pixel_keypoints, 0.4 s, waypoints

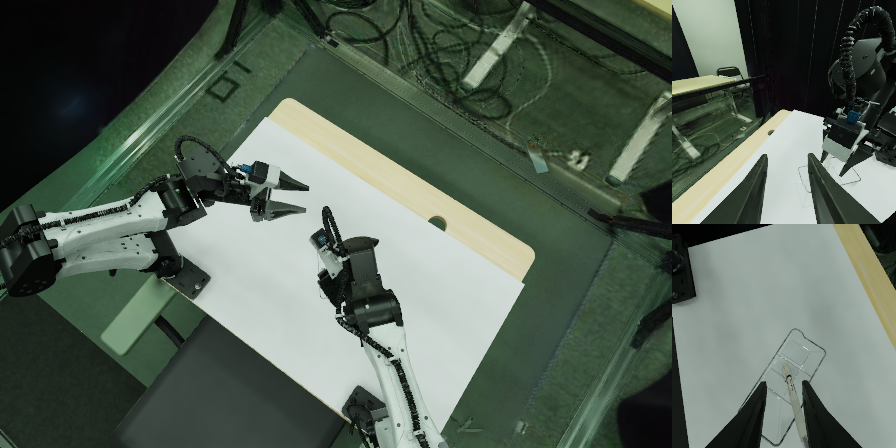R -8 91 875, -36 -19 91, 79 -58 19, 36. L -66 -49 798, 99 14 5, -12 94 -31, 42. Camera 996, 0 -29 -96

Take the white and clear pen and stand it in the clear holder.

R546626352502599366527569369 L404449503464486500468438502
